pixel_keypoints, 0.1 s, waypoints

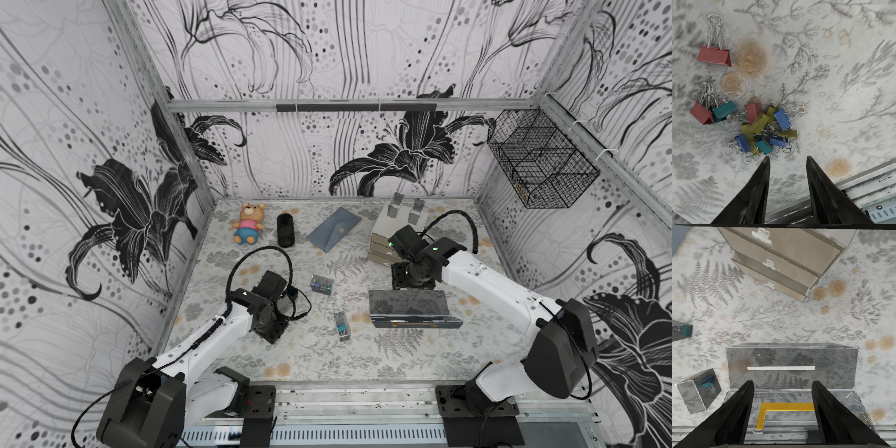R 203 165 815, 0 38 93, 100 1 -1, 60. L -178 302 818, 5 52 85, 81 48 -34, 37. Camera 882, 0 -64 -76

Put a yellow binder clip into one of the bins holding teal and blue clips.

R581572499555585500586586499 L427643499446664501433648498
